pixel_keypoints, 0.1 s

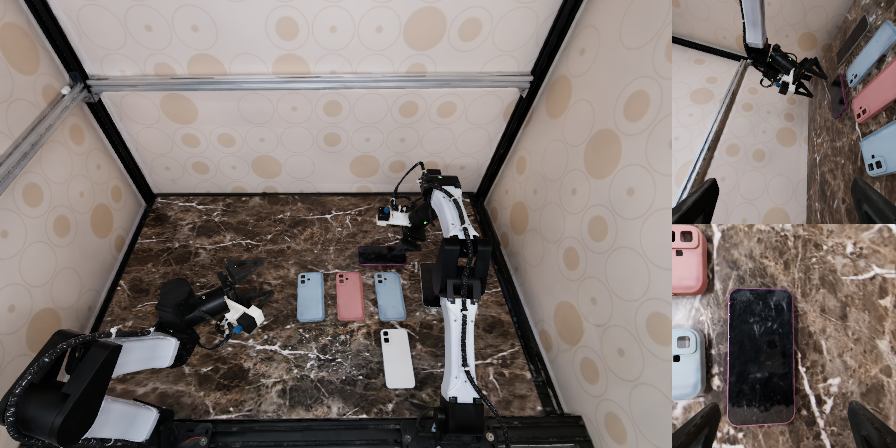R 180 40 1050, -47 52 71, 1 -80 59, 94. L -167 127 813, 85 -38 35, 11 80 60, 94. Camera 900, 1 -64 -77

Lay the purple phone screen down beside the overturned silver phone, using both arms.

R583494500560554488554505500 L377619500434608502422553497
